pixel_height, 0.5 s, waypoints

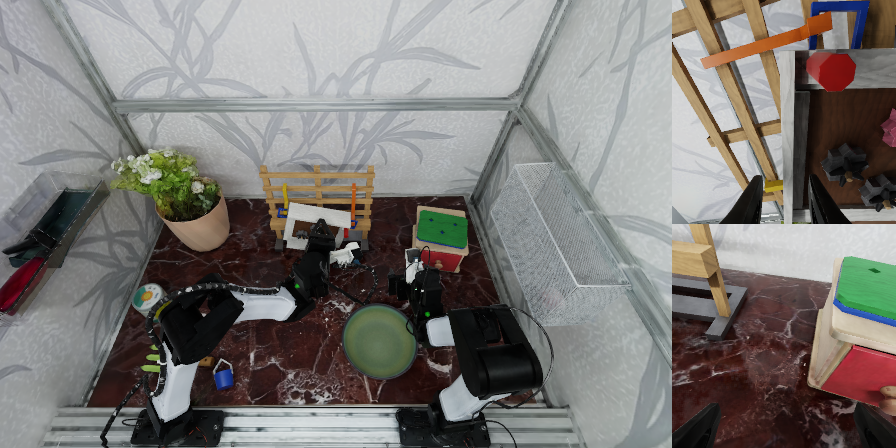R 200 819 493, -4 41 91, 99 -10 9, 92. L -51 694 554, 2 -3 100, -25 97 4, 31. Camera 898, -1 78 63, 100 1 0

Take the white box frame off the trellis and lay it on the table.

R409270079 L319223205500499500499
